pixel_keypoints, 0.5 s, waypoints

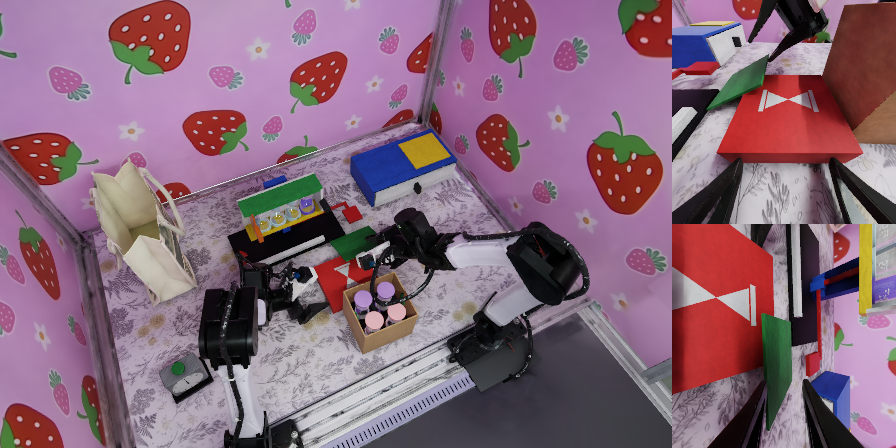R 96 57 1186, -65 0 76, -29 -93 -24, 35. L -50 177 1175, 84 -12 53, 43 75 -51, 89. Camera 1096, -1 -56 -83

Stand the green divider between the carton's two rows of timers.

R570536500538547499534523501 L440614500491627498472573502
